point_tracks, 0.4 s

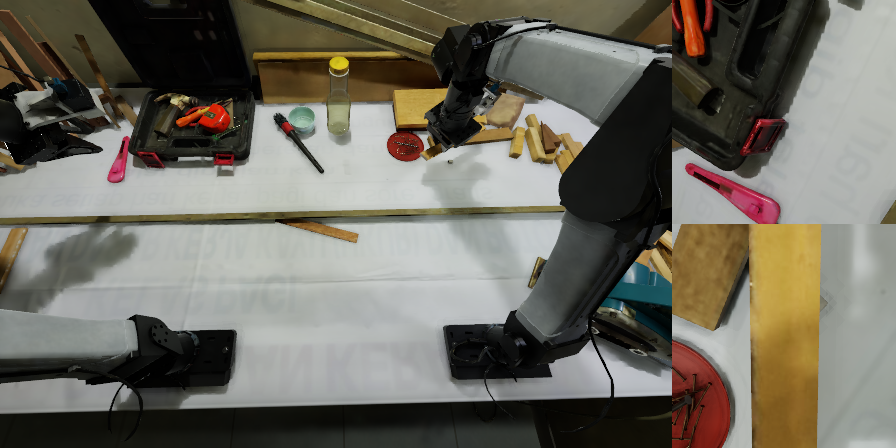R 262 -195 560, 20 24 95, 53 78 -31, 23. L -456 -155 419, 12 -10 99, 40 92 5, 35. Camera 539, 0 -36 -93
0: (457.5, 109.6, 0.447)
1: (436.7, 138.8, 0.567)
2: (448.7, 150.7, 0.554)
10: (-20.3, 116.1, 0.300)
11: (94.9, 153.8, 0.420)
12: (81.3, 125.7, 0.418)

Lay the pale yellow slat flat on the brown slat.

0: (471.1, 94.7, 0.461)
1: (456.4, 126.5, 0.577)
2: (462.0, 136.1, 0.567)
10: (-20.5, 116.0, 0.300)
11: (94.9, 153.8, 0.420)
12: (81.2, 125.4, 0.417)
